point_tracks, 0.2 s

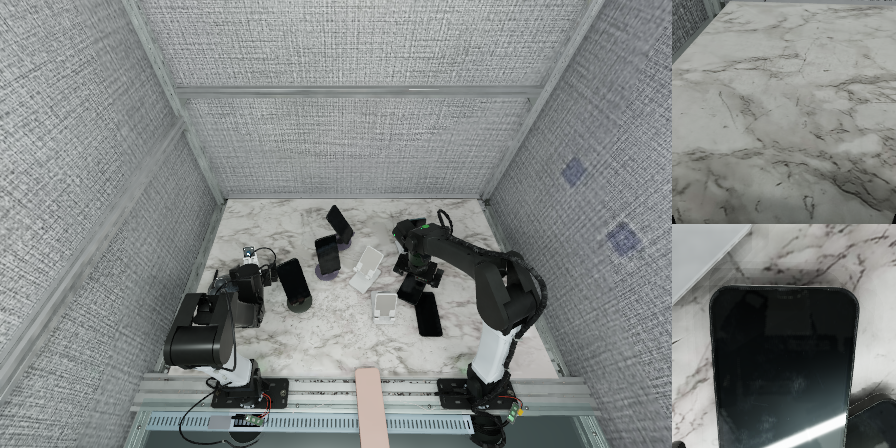R 269 181 920, 20 58 79, 85 29 -43, 98. L -276 138 941, -24 -43 87, 97 -13 20, 98. Camera 876, -1 -64 -77
0: (418.5, 261.2, 0.826)
1: (400.3, 272.1, 0.945)
2: (435.2, 285.3, 0.894)
10: (253.9, 286.9, 0.836)
11: (272.3, 262.0, 0.953)
12: (236.5, 267.5, 0.929)

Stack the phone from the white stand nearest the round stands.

0: (417.8, 260.6, 0.843)
1: (400.1, 270.3, 0.965)
2: (434.0, 284.3, 0.913)
10: (253.8, 286.9, 0.836)
11: (272.3, 262.0, 0.953)
12: (236.5, 267.5, 0.929)
